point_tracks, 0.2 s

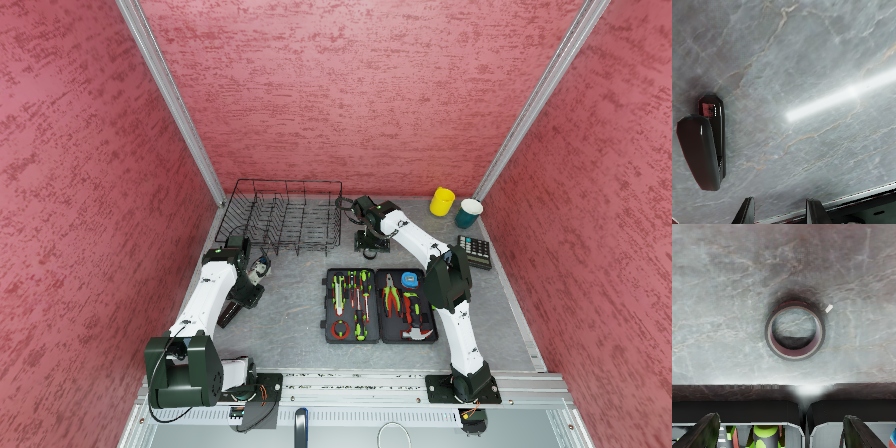R 121 92 964, 0 48 88, 100 3 -2, 72. L -259 234 812, -1 62 78, 90 34 -26, 28. Camera 898, 1 -62 -78
0: (374.1, 234.8, 0.858)
1: (357.0, 249.4, 0.964)
2: (382.8, 250.3, 0.963)
10: (239.3, 284.1, 0.718)
11: (256.6, 305.2, 0.806)
12: (243.4, 298.6, 0.818)

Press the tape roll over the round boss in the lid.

0: (375.7, 232.5, 0.870)
1: (358.7, 248.6, 0.973)
2: (384.5, 248.7, 0.972)
10: (239.3, 284.1, 0.718)
11: (256.7, 305.3, 0.806)
12: (243.4, 298.6, 0.818)
